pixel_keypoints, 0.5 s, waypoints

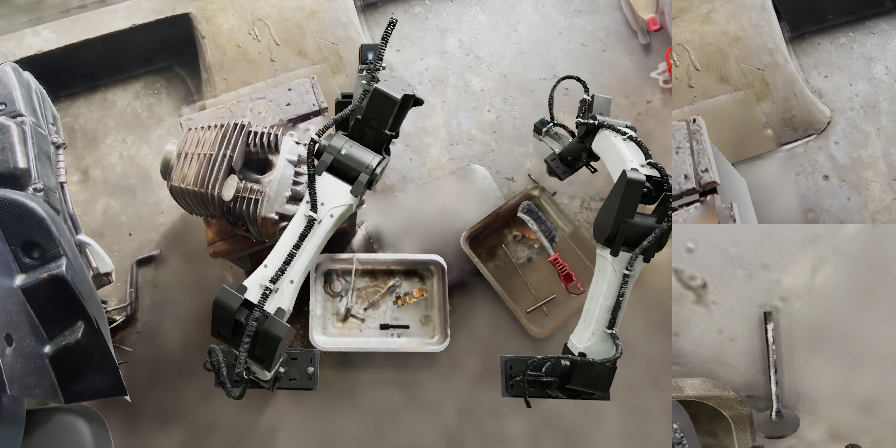R 549 -139 1180, 5 19 98, 82 -57 6, 32. L 51 -216 806, 2 -62 78, 100 0 -2, 36. Camera 880, -2 -22 -97

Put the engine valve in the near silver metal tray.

R737400516707434513721420515 L532360501544312500515312500
